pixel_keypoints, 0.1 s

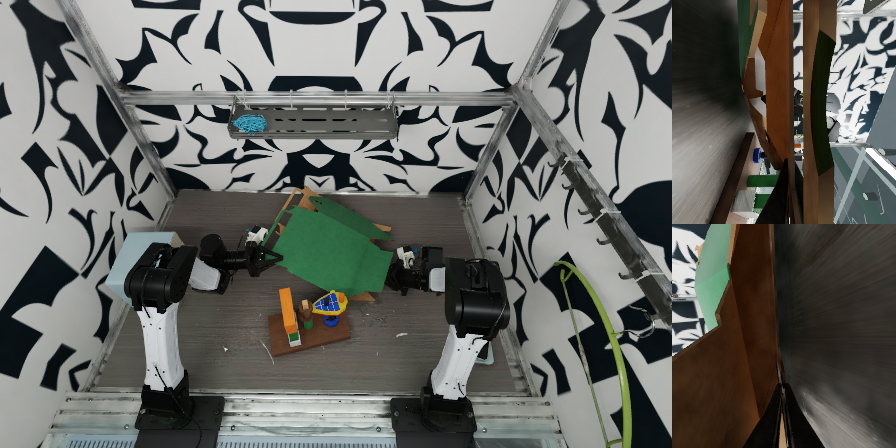R 130 159 988, -80 1 60, 43 69 58, 3. L -166 101 924, 100 -3 3, 1 -61 -79, 3. Camera 914, 1 -62 -78

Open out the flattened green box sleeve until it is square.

R576586497538580495540583490 L400548507441537524442541516
